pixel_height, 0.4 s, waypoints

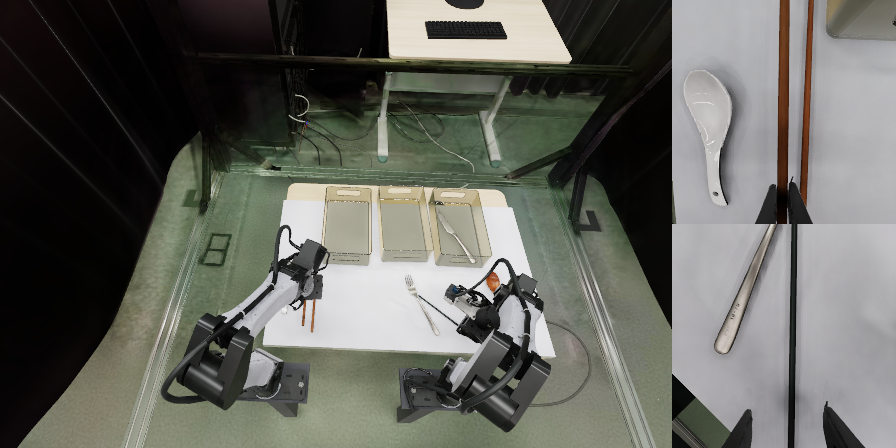R 352 936 305, -22 96 20, 67 0 74, 46. L -84 917 397, 2 95 31, 100 -1 -4, 6. Camera 981, 0 83 56, 100 0 0

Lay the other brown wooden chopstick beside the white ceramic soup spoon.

R463326023500500500501 L304297031496501502494
